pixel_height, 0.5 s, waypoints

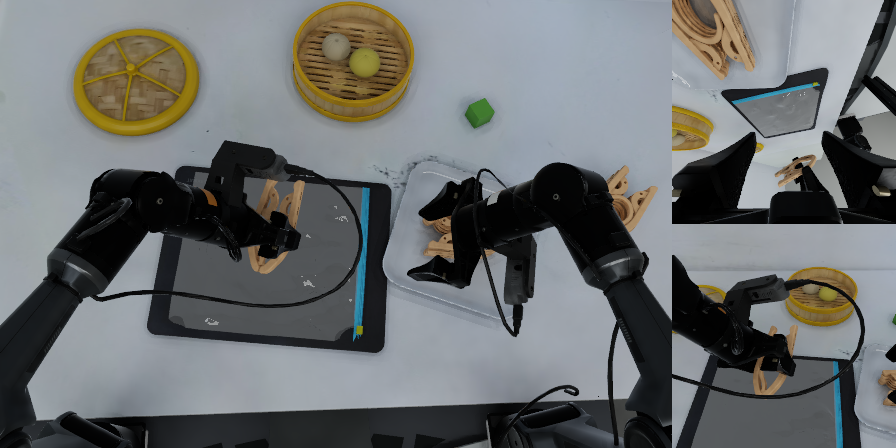R 156 730 244, -57 82 2, -23 -13 -97, 84. L -49 720 252, 53 84 14, -81 45 37, 68. Camera 901, 5 94 35, 100 -5 0

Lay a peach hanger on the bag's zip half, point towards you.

R446229124503485460501 L298243129486481532493
